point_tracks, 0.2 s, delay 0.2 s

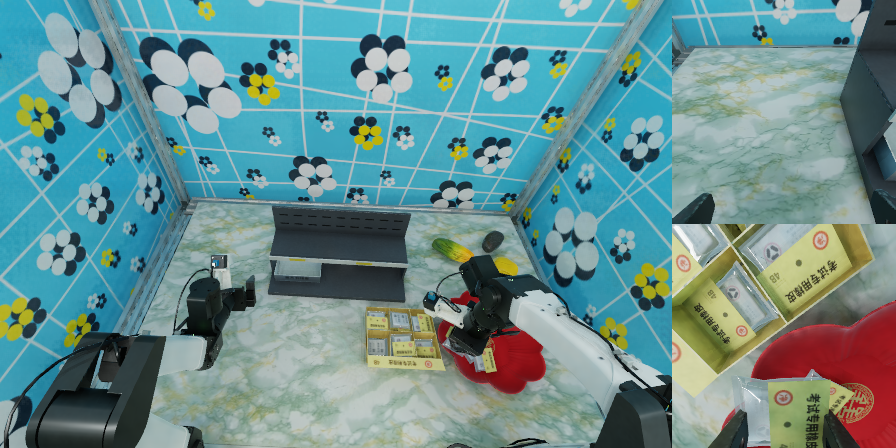R 284 265 731, -8 61 79, 60 -60 53, 42. L -266 142 825, 0 -41 91, 100 2 1, 93. Camera 797, 3 -67 -74
0: (482.6, 320.0, 0.637)
1: (454.2, 350.7, 0.714)
2: (464.7, 329.1, 0.748)
10: (217.9, 309.2, 0.716)
11: (255.3, 279.2, 0.826)
12: (211.6, 278.6, 0.825)

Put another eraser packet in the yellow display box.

0: (457.9, 316.1, 0.646)
1: (436.3, 352.4, 0.714)
2: (432.6, 327.6, 0.754)
10: (218.0, 309.2, 0.716)
11: (255.4, 279.3, 0.826)
12: (211.7, 278.6, 0.825)
